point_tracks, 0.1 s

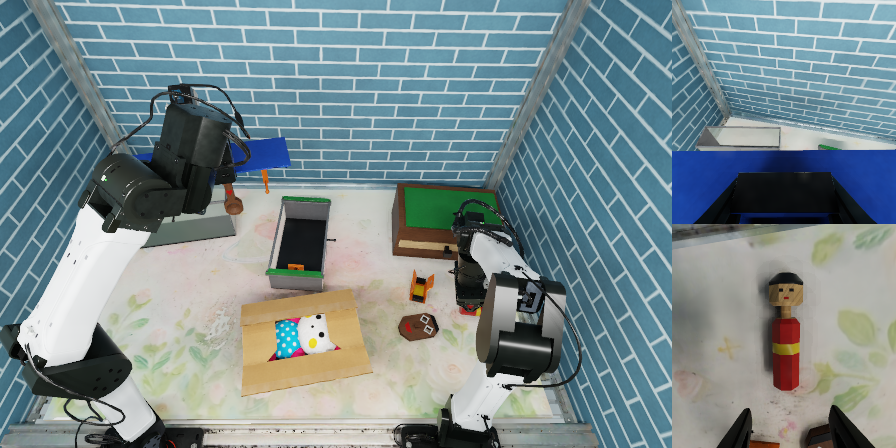R 325 181 900, 22 65 73, -14 76 -63, 51. L -225 -124 623, -21 -45 87, 97 -16 16, 56. Camera 875, 2 -64 -77
0: (471.4, 271.1, 0.812)
1: (467.7, 285.6, 0.923)
2: (470.4, 311.5, 0.878)
10: (194.6, 174.2, 0.519)
11: (226.1, 147.8, 0.629)
12: (179.8, 153.6, 0.617)

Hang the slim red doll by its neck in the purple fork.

0: (471.4, 271.6, 0.811)
1: (468.2, 286.0, 0.921)
2: (471.2, 312.1, 0.876)
10: (194.5, 174.4, 0.519)
11: (213.6, 149.4, 0.625)
12: (192.6, 152.0, 0.620)
